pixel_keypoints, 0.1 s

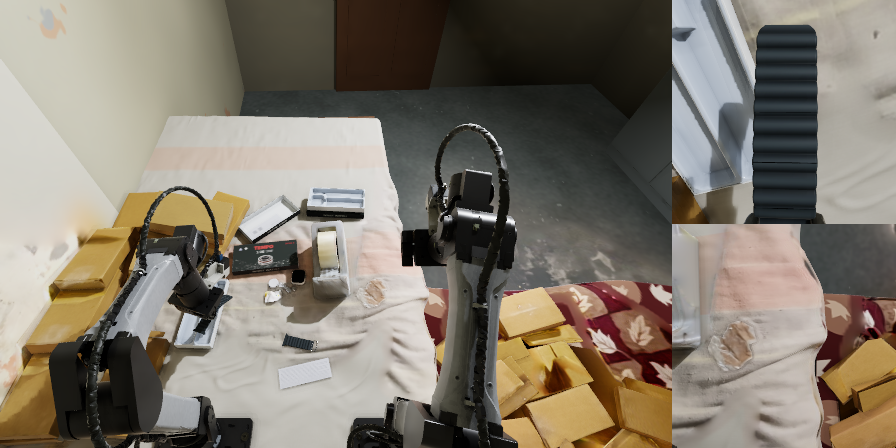R 186 55 653, 0 17 99, 100 -1 0, 93. L -303 211 776, 0 65 76, 95 24 -20, 23. Camera 849, 1 -63 -78

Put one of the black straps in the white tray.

L352597547375632549361631538
